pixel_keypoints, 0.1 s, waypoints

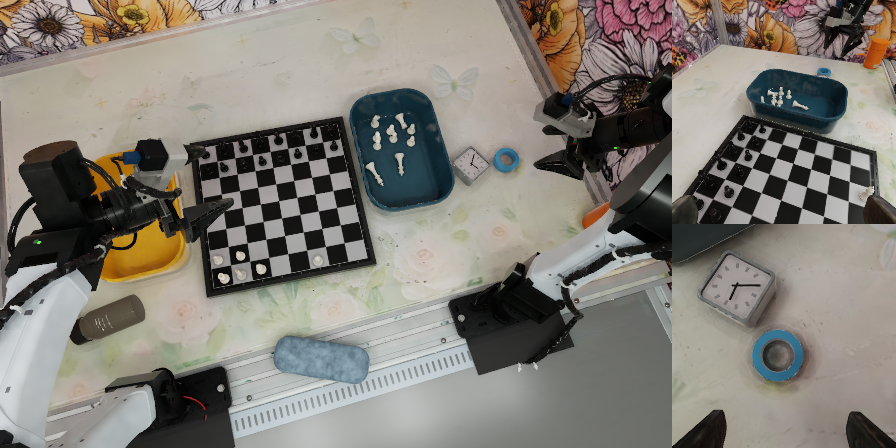R 384 -140 787, -54 5 84, 35 -89 28, 71. L -180 -67 620, 83 -37 41, 51 82 -28, 91. Camera 792, 0 -29 -96

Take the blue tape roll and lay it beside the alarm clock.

R787366483709424483719356487 L291476498394480500359385501
